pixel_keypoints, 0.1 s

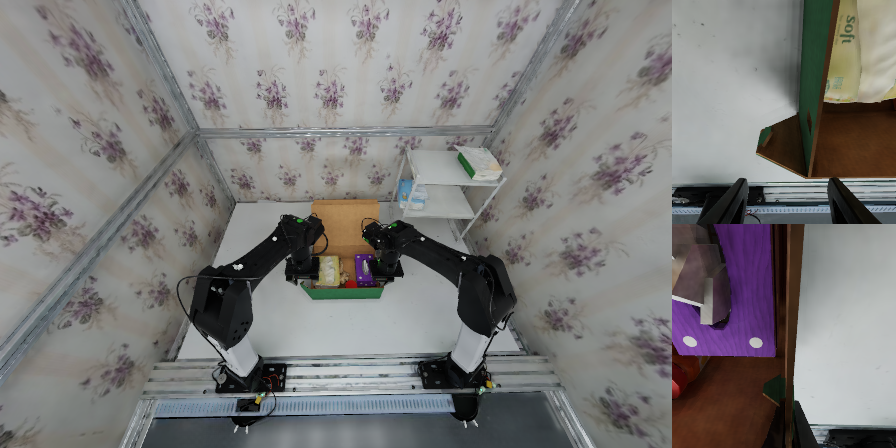R 162 206 741, 0 74 67, 100 -1 1, 5. L -103 194 710, 1 75 66, 100 -1 -1, 57. Camera 788, 1 -64 -77

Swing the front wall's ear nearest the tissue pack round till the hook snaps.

R551555500543587500548587500 L465551499482585501456585501
